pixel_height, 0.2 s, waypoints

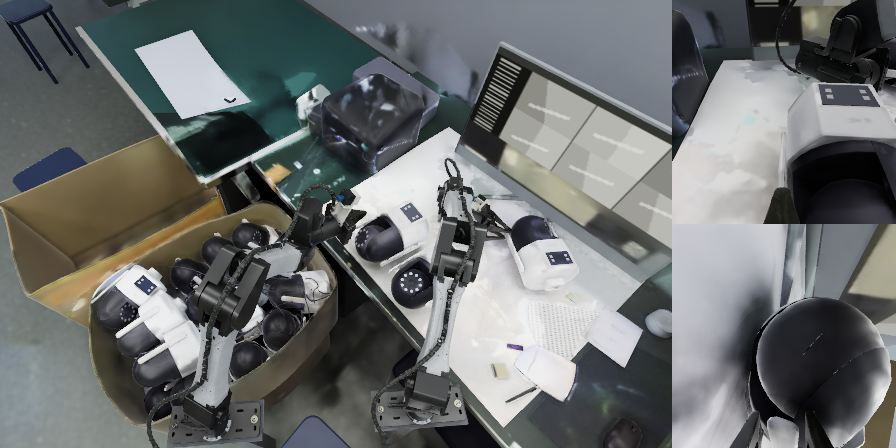R 462 925 578, 93 27 -25, 31 -94 12, 28. L 60 850 594, 82 22 53, 54 -1 -84, 0. Camera 981, -1 83 55, 100 1 0

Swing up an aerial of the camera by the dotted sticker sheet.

R505233058501500500499 L362214130500499500500
